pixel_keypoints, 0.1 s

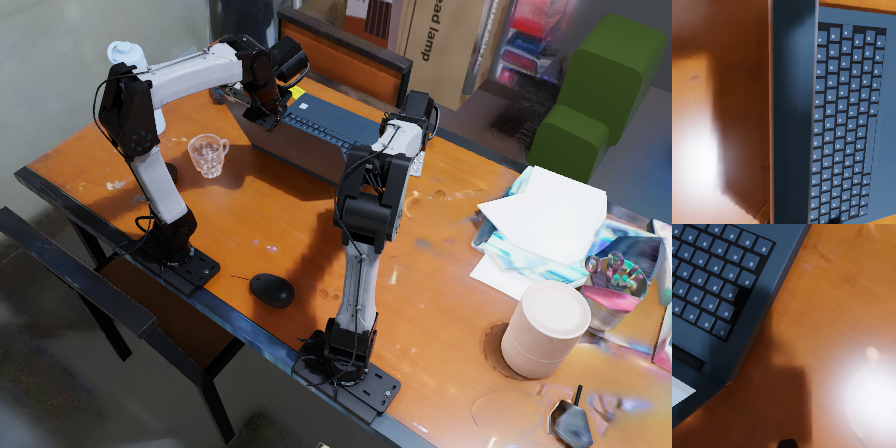R 126 -127 1248, -8 15 99, 97 22 5, 0. L -143 -227 1247, 1 27 96, 51 -83 23, 7. Camera 1014, 0 -63 -77

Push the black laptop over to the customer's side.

R573402481562425483571428481 L431327516438364512433374512
